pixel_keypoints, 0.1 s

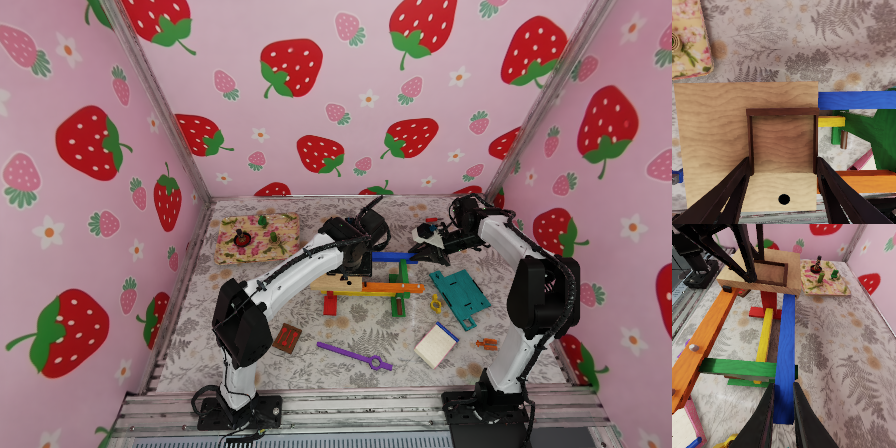R 225 90 862, -82 35 45, -2 -81 58, 21. L 36 119 809, 4 34 94, 100 3 -5, 68. Camera 893, 0 -63 -78

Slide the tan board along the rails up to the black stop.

R615527520575550527574542513 L514549517526564516501563514
